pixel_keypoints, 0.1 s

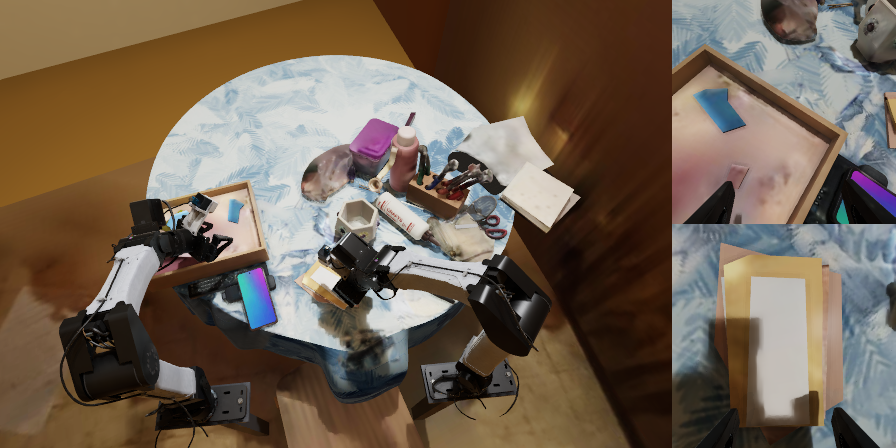R 29 157 952, -29 31 91, 59 -69 42, 65. L -296 25 939, 51 -14 85, 79 47 -40, 74. Camera 942, -2 -54 -84

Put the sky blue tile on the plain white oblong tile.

R542567480513601481534560484 L332508512382516522358495515
